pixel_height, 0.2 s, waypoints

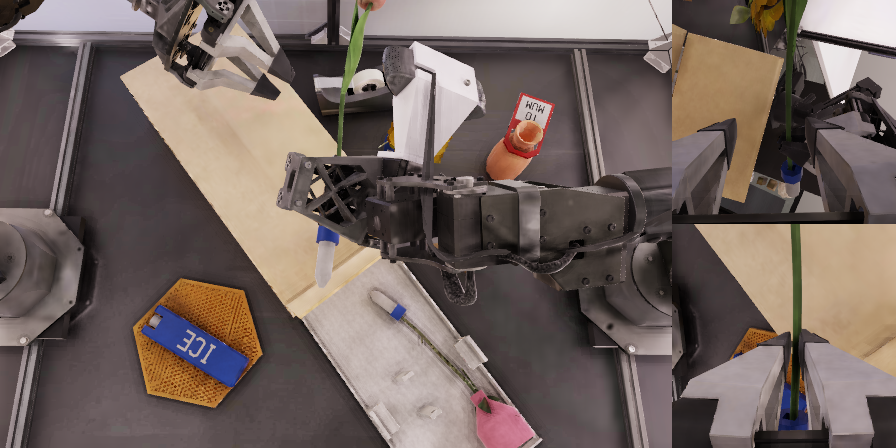R 5 468 174, -39 82 43, 89 46 -5, 4. L -57 449 292, 82 44 -37, 43 -90 -11, 37. Camera 773, 1 95 30, 100 -1 0

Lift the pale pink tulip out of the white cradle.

R337198309501498501496 L273076335501501497501
